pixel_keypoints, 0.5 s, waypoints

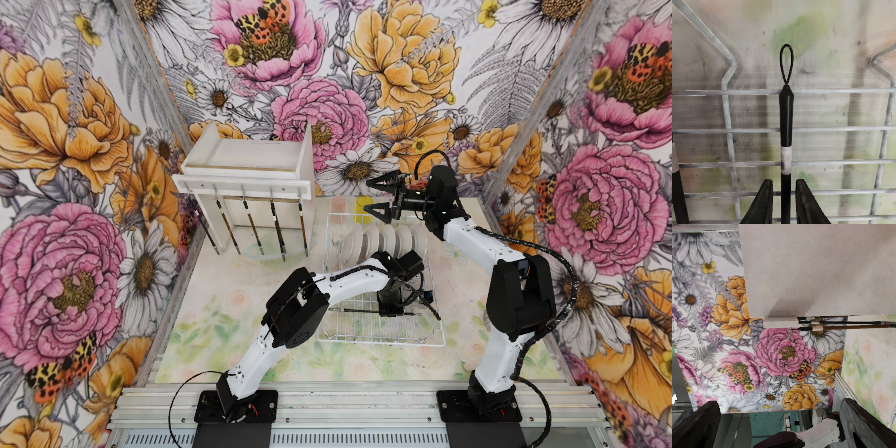R 89 -74 777, -99 -10 10, 1 67 75, 87. L 168 258 864, 22 65 73, -6 75 -66, 17. Camera 873, 0 -65 -76

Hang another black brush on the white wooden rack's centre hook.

R578465500534438504531479496 L554602508556638512555624505
